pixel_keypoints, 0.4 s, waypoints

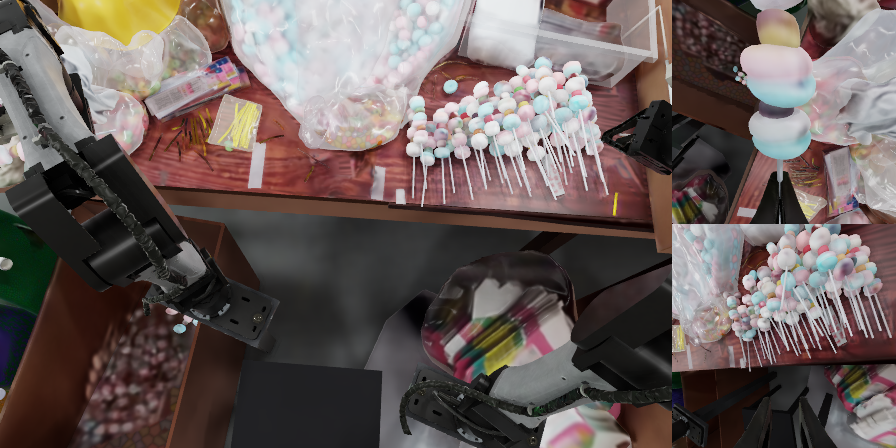R 381 -114 652, -28 -18 94, 88 35 33, 22. L -388 -129 719, -24 28 93, -30 -93 20, 3. Camera 814, 0 -34 -94

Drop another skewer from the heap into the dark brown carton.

R861376501767364500790385502 L185392445210440449217454454
